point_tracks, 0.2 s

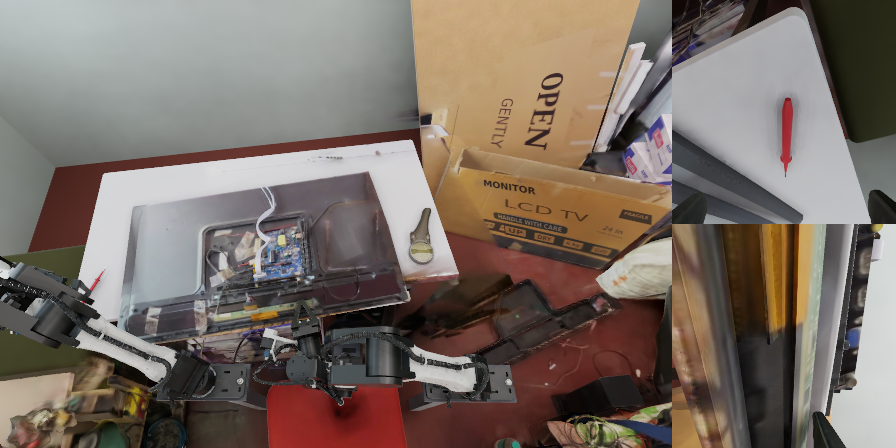R -86 213 986, -22 -81 54, -3 -55 -84, 35. L -668 162 970, 14 23 96, -96 -22 19, 93. Camera 985, -2 -48 -88
0: (310.8, 354.0, 0.921)
1: (303.4, 311.1, 1.009)
2: (301.1, 303.3, 0.963)
10: (27.2, 284.5, 0.854)
11: (52.1, 282.8, 0.981)
12: (89.3, 294.2, 0.959)

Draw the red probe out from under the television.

0: (313.6, 356.2, 0.938)
1: (304.4, 312.3, 1.014)
2: (303.5, 309.4, 0.997)
10: (19.5, 281.5, 0.828)
11: (44.4, 279.7, 0.954)
12: (83.5, 291.9, 0.935)
